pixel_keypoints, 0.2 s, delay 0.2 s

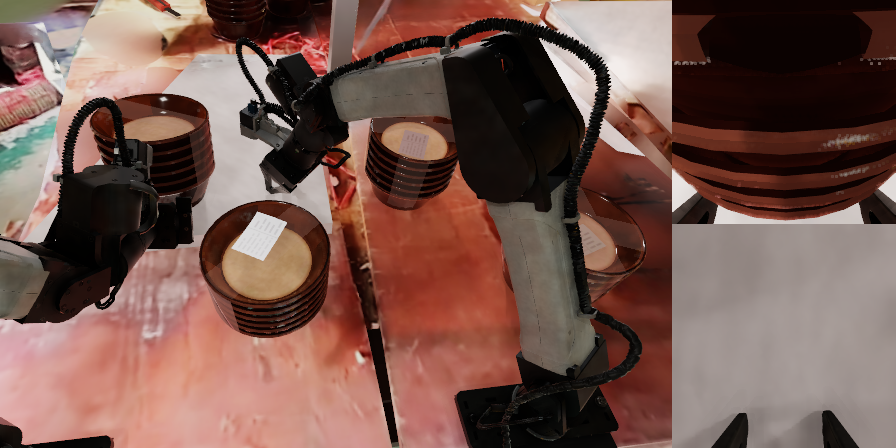R -102 -80 709, -45 38 81, 52 -62 58, 47. L -276 -30 599, -11 -39 91, 99 3 13, 88. Camera 554, 7 -62 -78

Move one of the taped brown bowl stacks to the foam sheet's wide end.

R473401519441470520460442514 L305435572363379533297376542
